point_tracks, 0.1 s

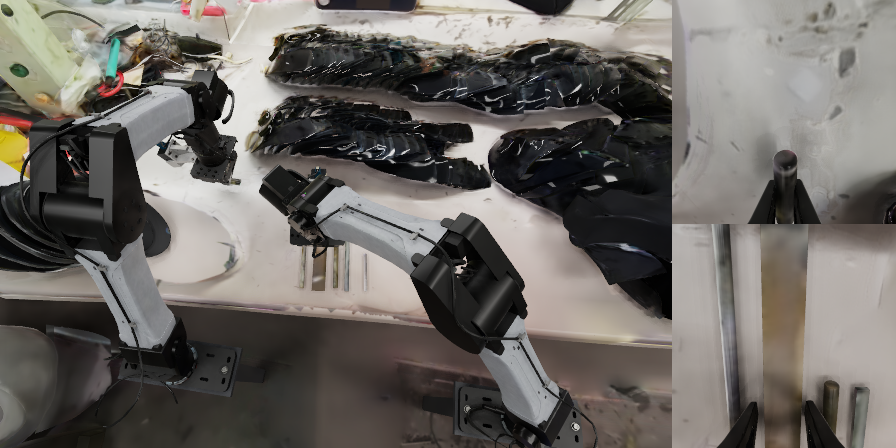R -32 21 777, 1 17 99, 100 2 -2, 36. L -239 -99 809, 1 40 91, 19 -90 39, 14. Camera 733, -1 -41 -91
0: (316.8, 224.6, 0.659)
1: (307.2, 234.0, 0.778)
2: (333.8, 234.4, 0.777)
10: (208.2, 145.4, 0.699)
11: (228.7, 171.8, 0.815)
12: (223.9, 185.1, 0.802)

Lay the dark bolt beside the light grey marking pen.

0: (313.3, 209.6, 0.617)
1: (301.0, 218.8, 0.735)
2: (329.0, 219.5, 0.737)
10: (209.4, 141.7, 0.672)
11: (229.8, 172.2, 0.786)
12: (226.3, 180.2, 0.778)
